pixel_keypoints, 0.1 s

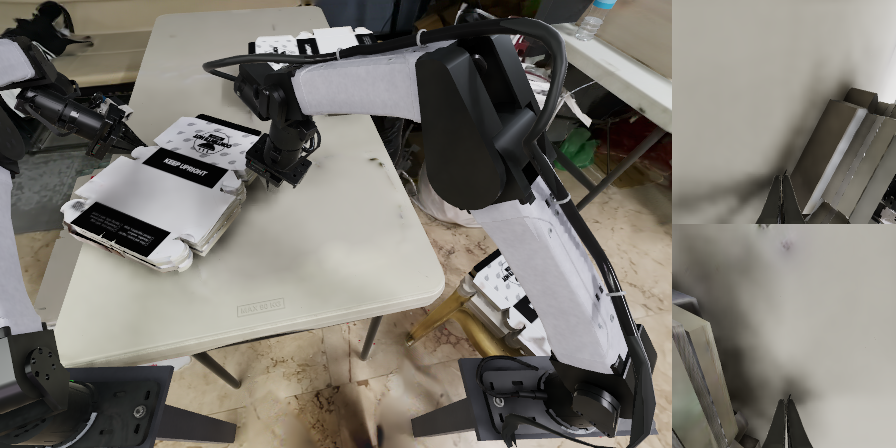R -129 -75 607, -34 44 83, 85 52 8, 0. L -412 -159 665, 65 31 70, 71 -57 -41, 0. Camera 460, 2 -59 -81

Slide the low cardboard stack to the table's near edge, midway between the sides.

R443381500428437500437445500 L244342492314381496310391496
